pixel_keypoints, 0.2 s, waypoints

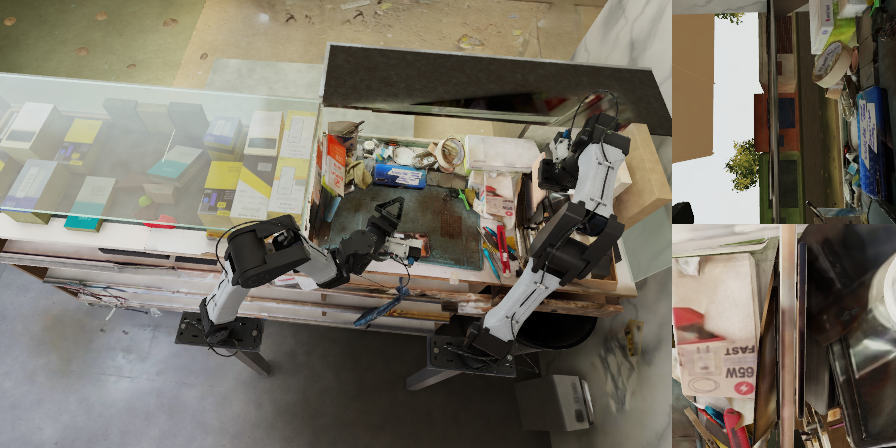R 540 -98 996, 3 24 97, 98 17 -7, 5. L 152 -34 967, 60 -69 39, -4 47 88, 89. Camera 982, 2 -46 -89

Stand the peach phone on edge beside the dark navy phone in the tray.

R732421506703446505710447505 L533531500556496504564462497
